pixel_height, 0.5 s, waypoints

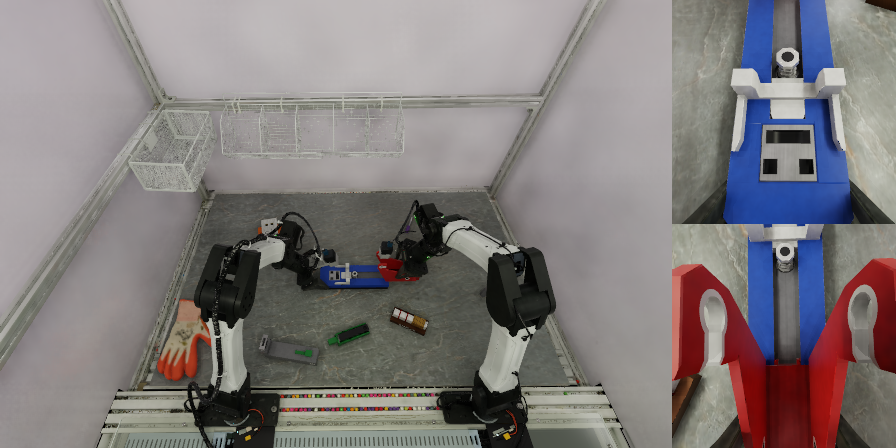R 182 814 479, -50 87 0, 0 0 100, 49. L -42 857 478, 70 71 0, 0 0 -100, 72. Camera 881, -1 78 63, 100 1 0

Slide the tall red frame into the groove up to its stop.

R395269069500500501458 L325277024500500500460
